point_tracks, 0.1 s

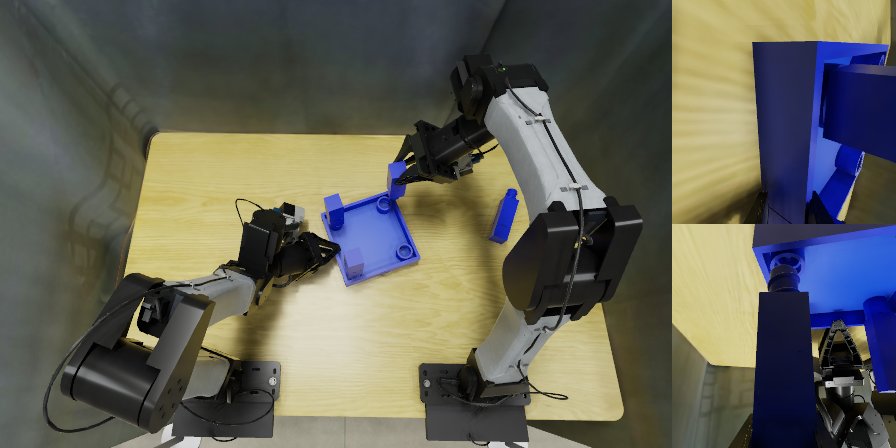R 113 -90 686, -63 36 69, 17 93 -32, 29. L -8 56 786, 75 -11 65, 55 -46 -70, 23. Camera 781, 0 -33 -94
0: (455.6, 140.1, 0.604)
1: (396.0, 162.0, 0.694)
2: (402.1, 186.2, 0.678)
10: (283.0, 261.1, 0.707)
11: (337.8, 246.6, 0.770)
12: (326.4, 255.2, 0.801)

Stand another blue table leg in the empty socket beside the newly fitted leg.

0: (454.2, 143.4, 0.613)
1: (395.9, 171.4, 0.696)
2: (398.4, 181.2, 0.689)
10: (282.3, 264.4, 0.712)
11: (335.3, 250.5, 0.780)
12: (324.0, 259.1, 0.808)
